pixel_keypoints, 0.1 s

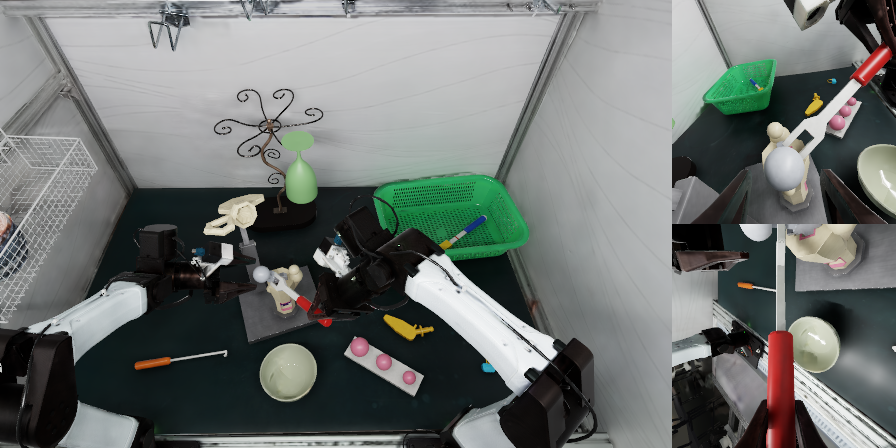R -33 163 703, -65 55 53, 72 21 66, 18. L -180 104 806, 96 1 28, 14 85 -51, 57. Camera 878, 0 -65 -76

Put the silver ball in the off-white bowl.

R519584524472627533479627516 L359577507421601509419548512
